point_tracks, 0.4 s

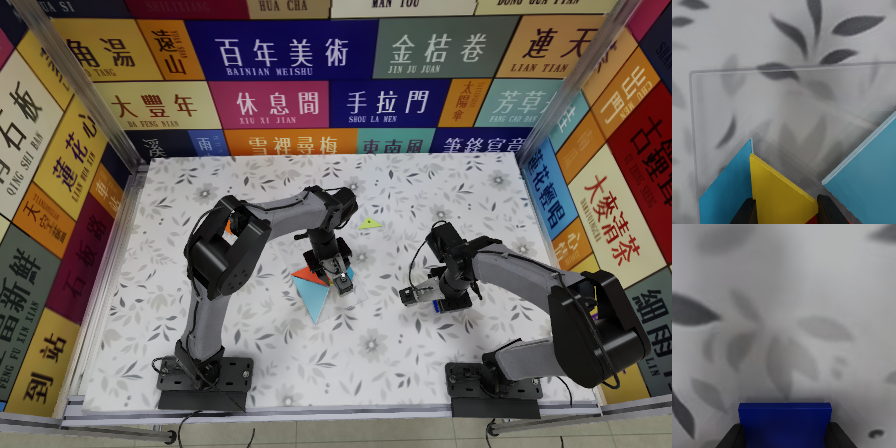R 253 183 929, -1 50 86, -19 -85 49, 47. L -4 132 947, 20 75 63, -90 39 -18, 34. Camera 906, 1 -51 -86
0: (455.1, 281.2, 0.826)
1: (446.1, 313.5, 0.913)
2: (437.0, 287.0, 0.946)
10: (323.6, 242.8, 0.871)
11: (324.1, 282.7, 0.942)
12: (344.2, 273.5, 0.952)

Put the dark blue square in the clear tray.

0: (455.0, 283.1, 0.828)
1: (445.7, 314.3, 0.916)
2: (437.4, 290.2, 0.946)
10: (323.2, 243.4, 0.871)
11: (323.5, 283.1, 0.941)
12: (341.4, 275.2, 0.951)
